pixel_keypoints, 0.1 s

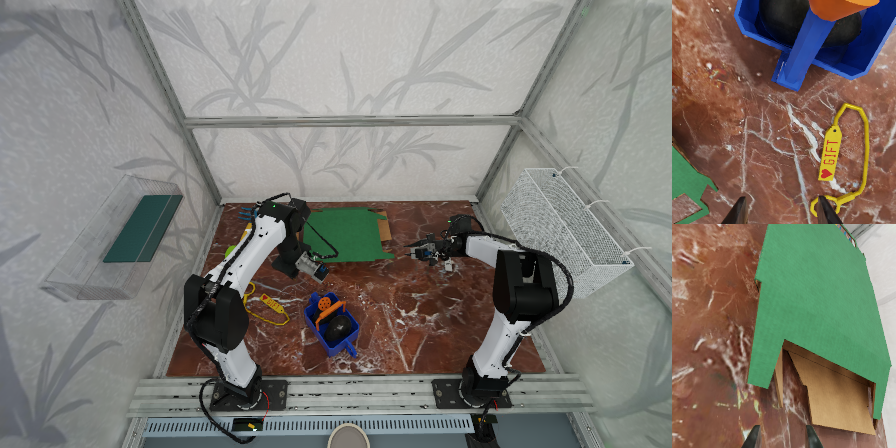R 246 90 947, -84 9 54, -11 -99 0, 24. L -112 144 808, 10 68 73, -51 66 -55, 38. Camera 882, -1 -65 -76

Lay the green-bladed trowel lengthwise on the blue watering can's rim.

R603543540569548544567534538 L445525501452576498461547508
